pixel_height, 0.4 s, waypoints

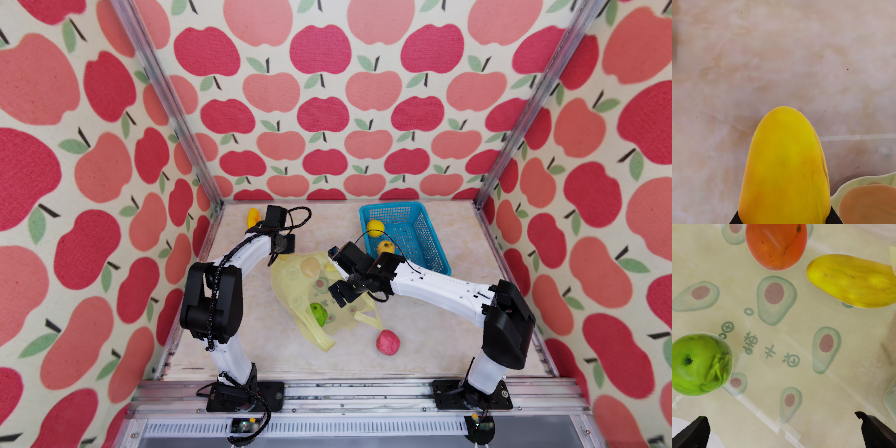R 27 748 379, -29 90 33, 76 1 65, 93. L -188 786 556, 1 86 51, 100 1 -4, 38. Camera 891, -1 77 64, 100 1 0

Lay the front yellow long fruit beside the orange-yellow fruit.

R323305143507512504501 L268234065507479499462
